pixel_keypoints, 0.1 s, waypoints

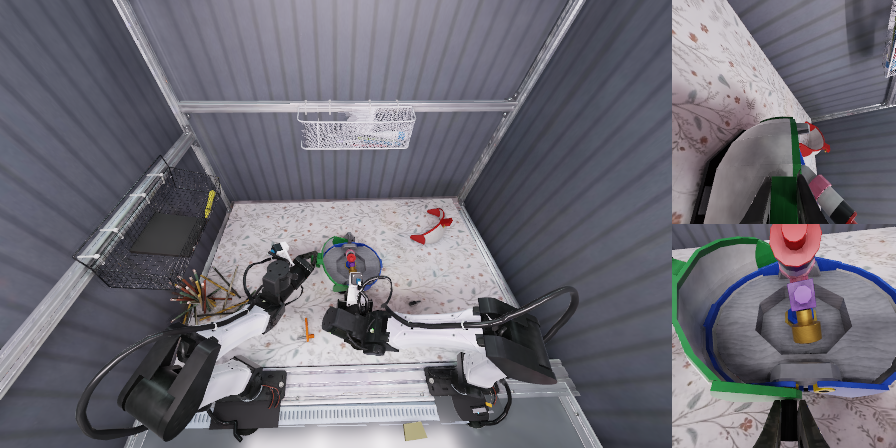R 45 219 716, -9 -33 94, 99 3 10, 12. L -77 107 752, 47 -50 72, 43 -59 -69, 16. Camera 792, -1 -64 -77

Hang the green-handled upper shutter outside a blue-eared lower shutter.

R518644495504605495517604499 L456583500478545507477550493
